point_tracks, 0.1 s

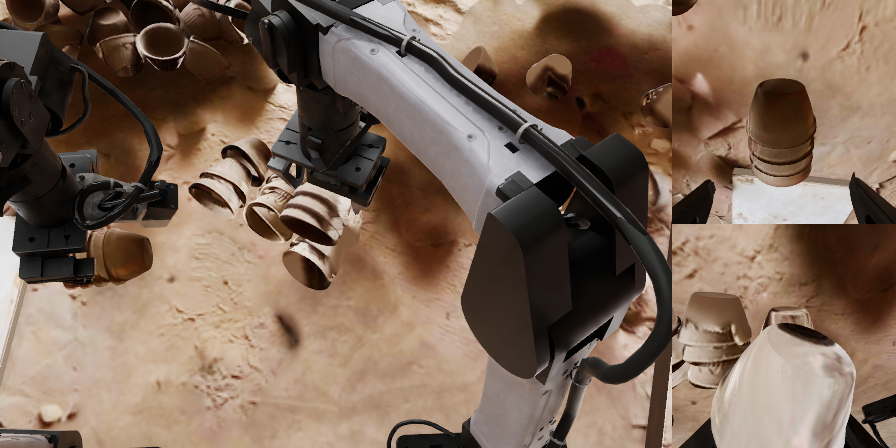R -9 -35 622, -1 49 87, 91 36 -19, 69. L -277 14 602, -8 41 91, 13 91 -40, 91. Camera 681, 7 -40 -91
0: (327.7, 124.2, 0.517)
1: (292.8, 179.1, 0.631)
2: (364.5, 206.7, 0.613)
10: (38.1, 184.7, 0.493)
11: (80.8, 284.9, 0.580)
12: (85.8, 192.3, 0.624)

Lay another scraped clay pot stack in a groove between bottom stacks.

0: (299.7, 137.9, 0.501)
1: (267.3, 181.1, 0.617)
2: (332.0, 218.4, 0.602)
10: (38.1, 184.6, 0.493)
11: (80.8, 285.4, 0.580)
12: (85.9, 192.0, 0.625)
